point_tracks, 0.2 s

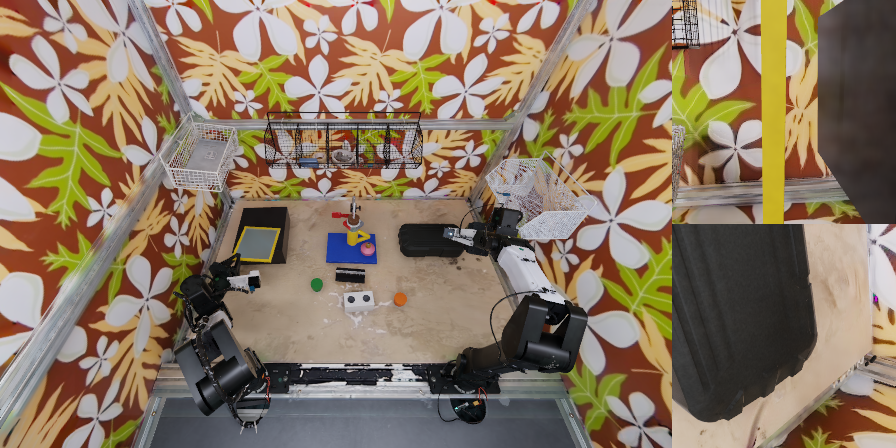R 452 39 894, 1 -9 100, 18 -98 -9, 40. L -321 108 846, 23 -68 70, -2 71 70, 5. Camera 896, -1 -63 -78
0: (487.1, 240.8, 0.774)
1: (465.3, 243.9, 0.896)
2: (469.2, 226.9, 0.891)
10: (217.2, 288.6, 0.763)
11: (238.4, 259.6, 0.855)
12: (236.5, 254.8, 0.837)

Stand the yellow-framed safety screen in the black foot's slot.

0: (487.0, 240.8, 0.774)
1: (465.3, 243.9, 0.896)
2: (469.2, 226.8, 0.891)
10: (219.1, 292.2, 0.736)
11: (242.2, 265.1, 0.836)
12: (240.9, 260.7, 0.824)
